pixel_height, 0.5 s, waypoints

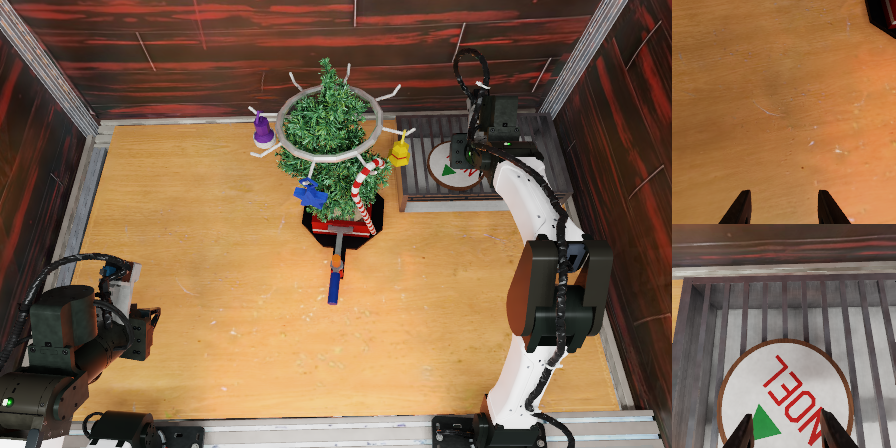R 258 769 569, -2 76 66, 100 1 2, 40. L -324 716 209, 10 76 64, 99 0 -16, 36. Camera 924, -1 89 46, 100 2 0

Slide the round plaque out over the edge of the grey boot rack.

R451127112504501499499 L144311208500501499500
